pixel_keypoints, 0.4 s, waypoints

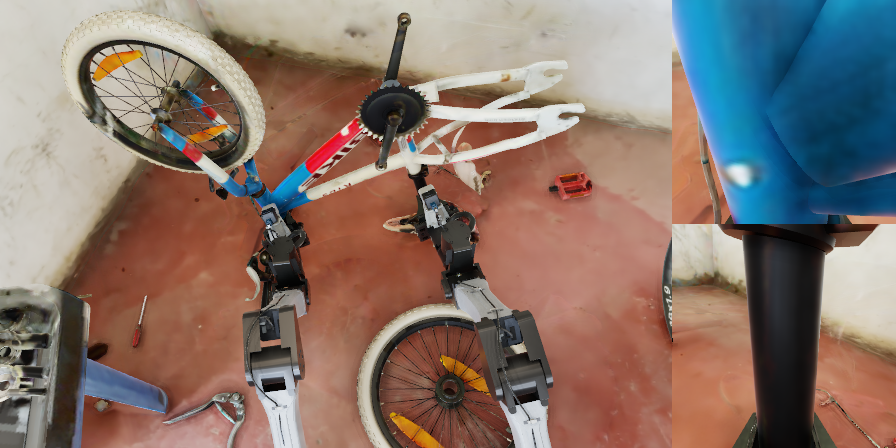R 207 -62 1160, -27 -78 56, 91 -40 -11, 26. L -136 -17 1241, -20 -75 63, 93 -35 -12, 38. Camera 1117, -15 -53 -84

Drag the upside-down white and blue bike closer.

R613522475591458473599454475 L453545475451483474443486471
